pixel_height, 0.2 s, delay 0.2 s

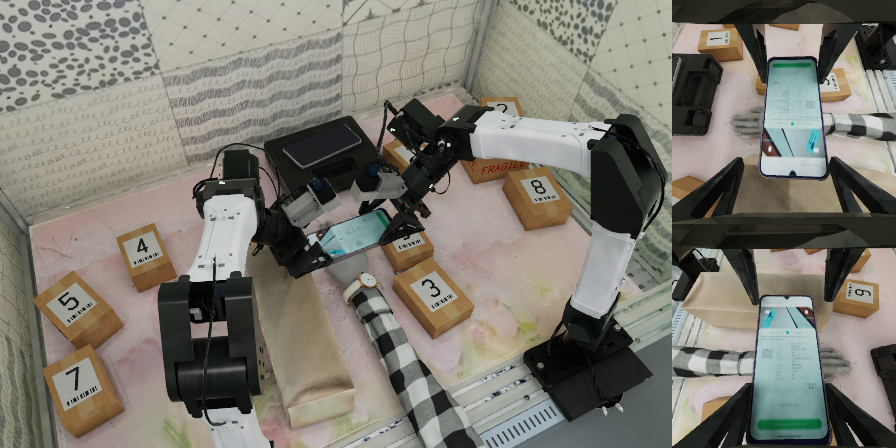R 72 742 586, -62 72 -31, -42 3 91, 74. L -36 736 543, 62 73 29, 45 -3 -89, 91. Camera 909, 0 78 62, 100 0 0

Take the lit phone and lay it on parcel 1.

R387193199501531500459 L291247187501502499501
